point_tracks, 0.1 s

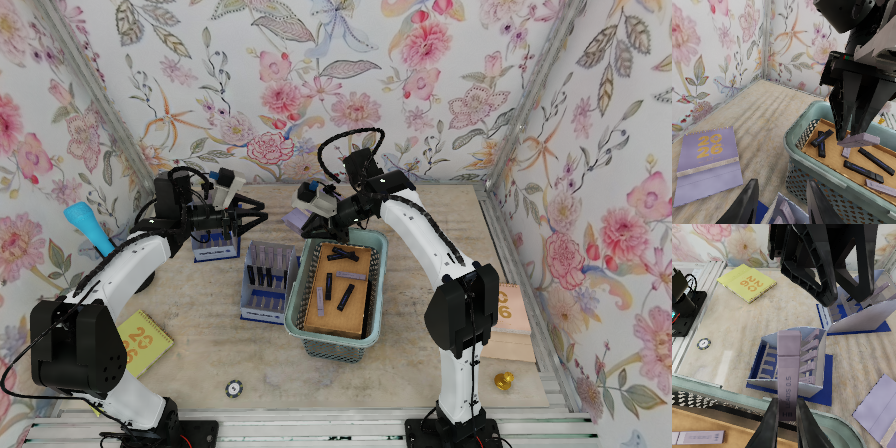R -64 17 784, -83 39 40, -5 -77 64, 12. L -170 -28 803, 93 -11 36, 35 63 -70, 34. Camera 884, -1 -63 -78
0: (353.1, 209.9, 0.736)
1: (306.9, 237.5, 0.774)
2: (306.9, 226.0, 0.794)
10: (204.9, 217.1, 0.760)
11: (263.5, 218.9, 0.784)
12: (258.7, 204.5, 0.822)

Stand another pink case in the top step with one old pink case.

0: (352.0, 210.7, 0.751)
1: (305.1, 236.7, 0.783)
2: (304.8, 227.4, 0.800)
10: (216.8, 226.1, 0.748)
11: (274.2, 234.8, 0.746)
12: (274.6, 215.6, 0.782)
